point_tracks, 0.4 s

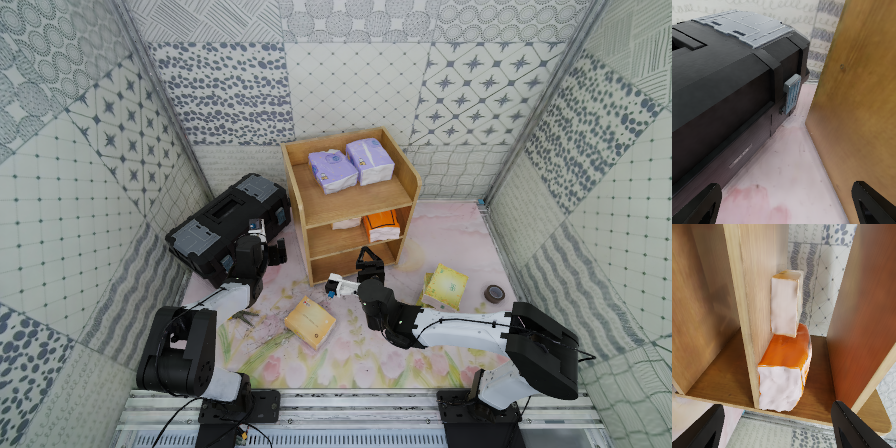R 81 102 802, -9 -64 76, -6 -76 -64, 72. L -216 59 923, 2 -42 91, 100 -6 -5, 91. Camera 900, 0 -64 -77
0: (374.0, 297.4, 0.710)
1: (365.5, 272.1, 0.831)
2: (365.6, 249.3, 0.772)
10: (257.7, 263.2, 0.815)
11: (285.1, 241.4, 0.920)
12: (250.6, 243.5, 0.926)

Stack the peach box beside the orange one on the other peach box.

0: (370.6, 292.1, 0.702)
1: (360.6, 264.4, 0.820)
2: (361.3, 242.5, 0.754)
10: (257.8, 263.2, 0.815)
11: (285.1, 241.4, 0.920)
12: (250.6, 243.5, 0.926)
